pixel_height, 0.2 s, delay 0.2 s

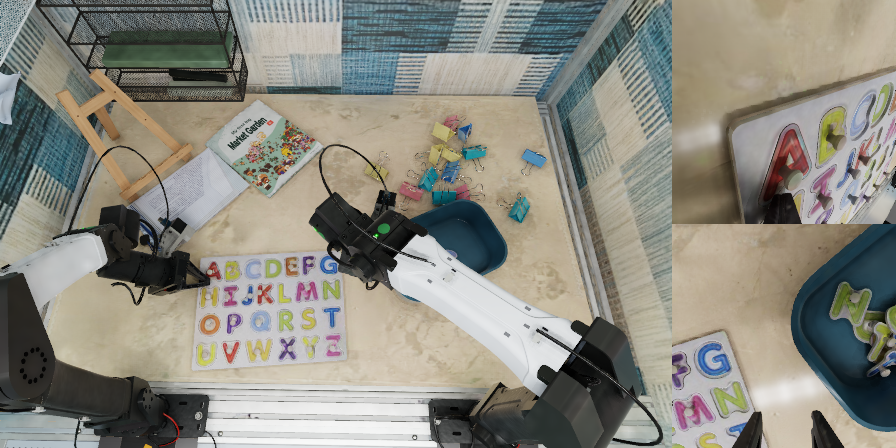R 61 670 218, 9 95 30, 97 -2 -24, 28. L -281 773 207, 64 77 2, 77 -64 5, 0. Camera 791, -1 92 40, 100 1 0

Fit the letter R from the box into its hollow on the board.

R396255117498546496501 L202285006496500507500
